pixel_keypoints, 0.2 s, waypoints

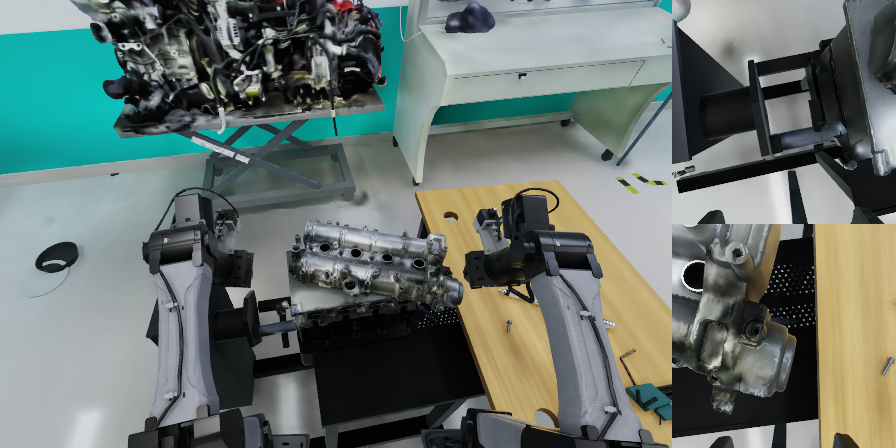R 298 102 682, -1 26 97, 100 -5 3, 47. L -213 106 687, 5 29 96, 100 -1 -5, 61. Camera 871, -2 -68 -74

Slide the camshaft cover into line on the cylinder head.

R652580491613572500641572495 L387549534430560525397555536
